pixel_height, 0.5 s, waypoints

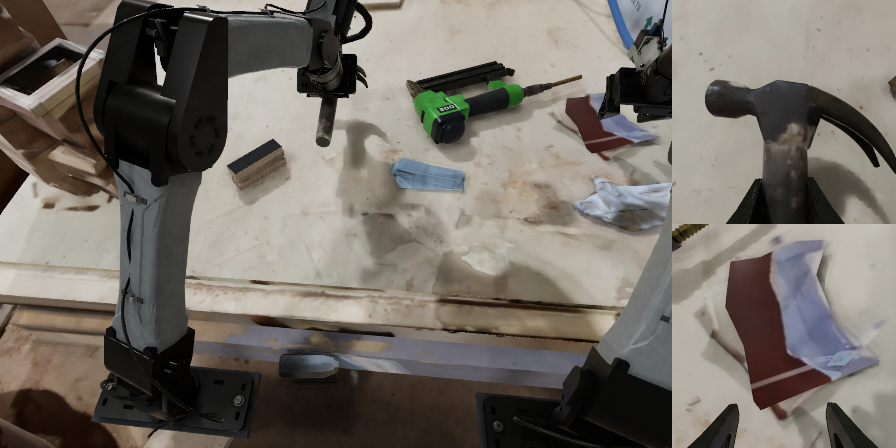R 496 490 563, 9 93 35, 98 -2 -20, 64. L -31 462 645, 5 75 66, 100 1 -8, 30. Camera 560, -4 82 57, 100 5 0

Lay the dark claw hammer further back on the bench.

R614120051500500503501 L313064101509477499470
